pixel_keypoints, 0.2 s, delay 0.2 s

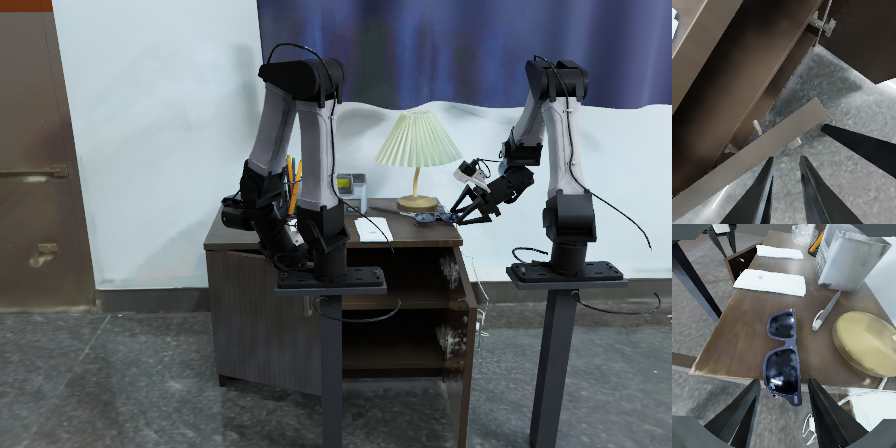R 304 -22 1469, -83 52 19, -9 -46 88, 54. L -85 114 1286, 33 72 61, 57 37 -73, 28. Camera 691, -1 -94 -35

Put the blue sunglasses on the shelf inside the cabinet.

R662452500622499504616481497 L444476484473544479463535478
